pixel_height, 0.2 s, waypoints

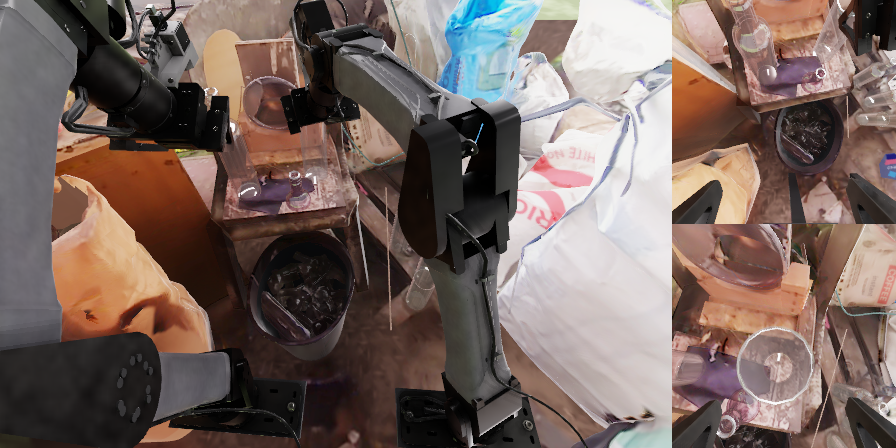R -50 379 554, -18 78 60, 95 -1 30, 92. L -203 266 342, 4 87 49, 100 -1 -7, 92. Camera 576, -3 80 60, 100 3 0

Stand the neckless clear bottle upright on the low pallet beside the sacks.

R313123172500500500500
